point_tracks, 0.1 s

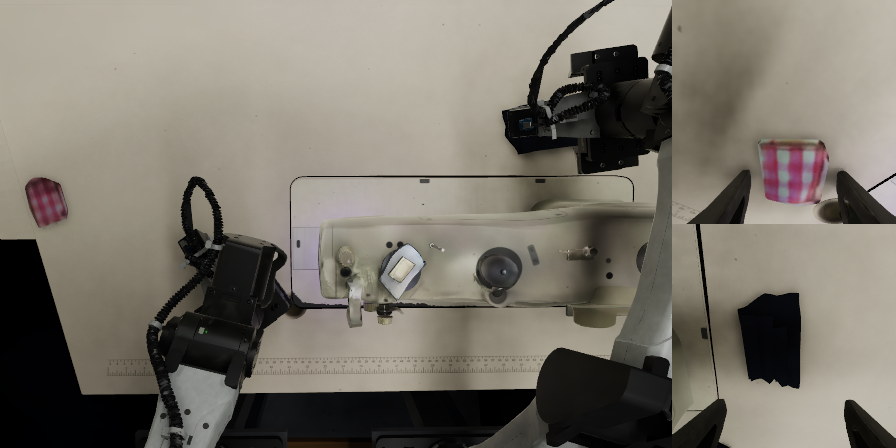R 297 -136 648, -2 -18 98, -14 -97 -18, 85. L -117 102 733, -2 -5 100, 81 -59 -2, 61. Camera 741, 2 6 -100
0: (636.8, 109.3, 0.530)
1: (582.8, 155.2, 0.658)
2: (577.7, 67.7, 0.639)
10: (236.3, 318.7, 0.613)
11: (274.8, 281.2, 0.732)
12: (227.5, 315.6, 0.734)

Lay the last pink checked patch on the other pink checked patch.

0: (636.8, 109.3, 0.530)
1: (582.9, 155.5, 0.658)
2: (577.6, 67.8, 0.638)
10: (235.5, 317.4, 0.615)
11: (273.5, 281.2, 0.734)
12: (229.0, 313.5, 0.736)
